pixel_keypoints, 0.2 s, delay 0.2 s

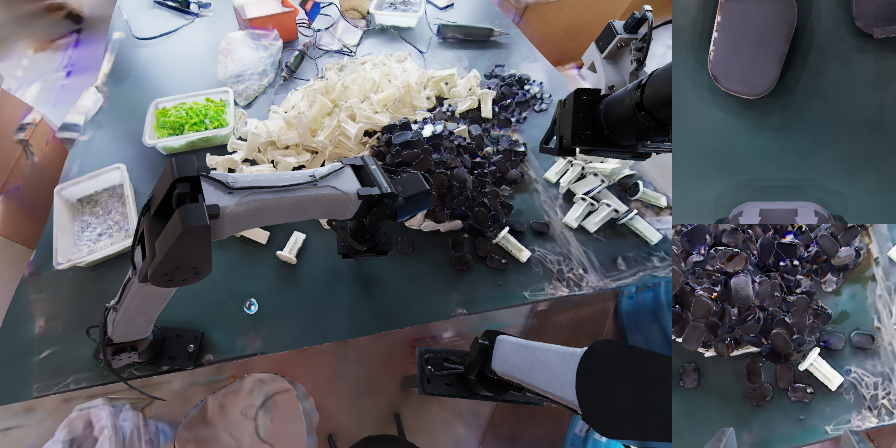R 316 -108 407, 9 5 100, 99 8 -9, 50. L 55 60 634, 3 45 89, 100 -8 0, 42. Camera 622, -4 -48 -87

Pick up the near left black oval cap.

R807332506697385500744392510 L481490323530509321503502374
